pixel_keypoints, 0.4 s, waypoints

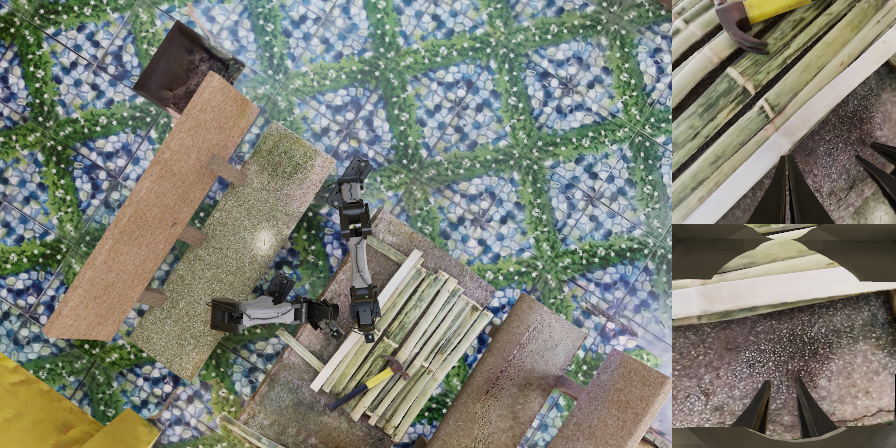R -22 349 1977, 40 37 84, -71 71 3, 29. L 107 336 1919, 10 50 86, -99 17 1, 3. Camera 2012, -2 0 -100

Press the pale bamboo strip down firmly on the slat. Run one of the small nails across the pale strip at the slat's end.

R481631504500637503492648503 L524638508524659506527658506
